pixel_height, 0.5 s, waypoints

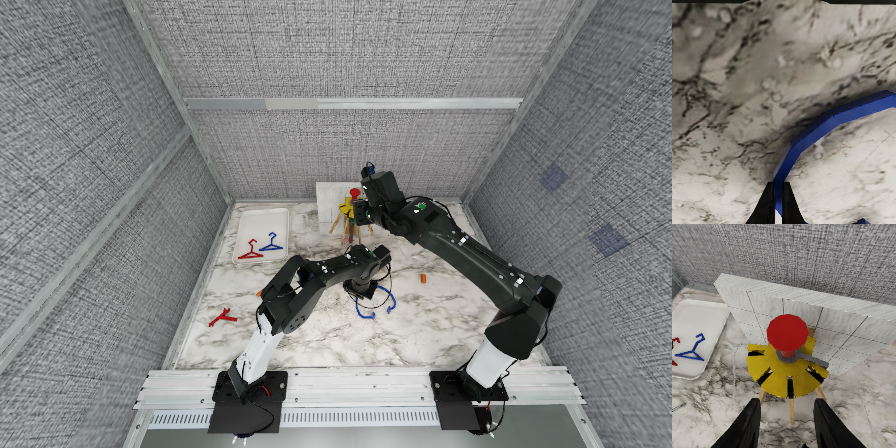R 78 484 472, -24 59 77, 96 3 28, 39. L 81 783 322, 0 100 0, 90 0 -45, 7. Camera 796, 0 77 64, 100 0 0

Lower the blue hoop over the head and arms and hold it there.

R394245280473457530499 L359291039505505499493
